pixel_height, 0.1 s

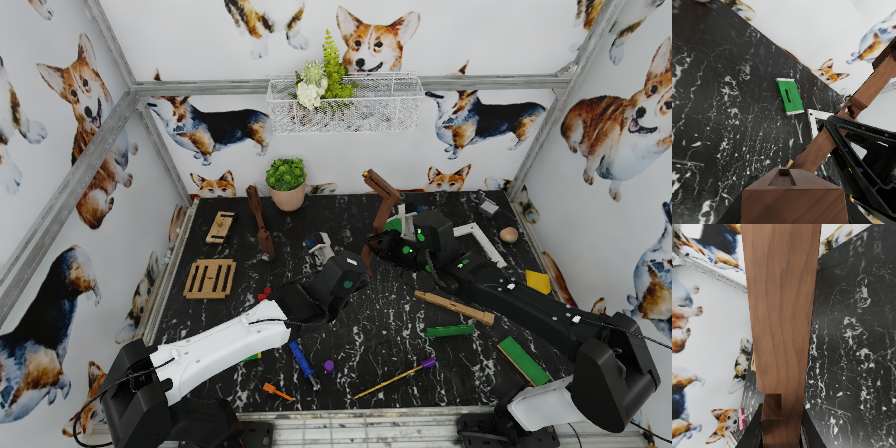R 75 652 490, -68 44 59, 62 77 14, 22. L 25 654 428, 29 52 80, 76 -64 14, 45. Camera 891, -1 76 64, 100 1 0

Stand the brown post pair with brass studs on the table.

R372243238500500500478 L351266235500500500499
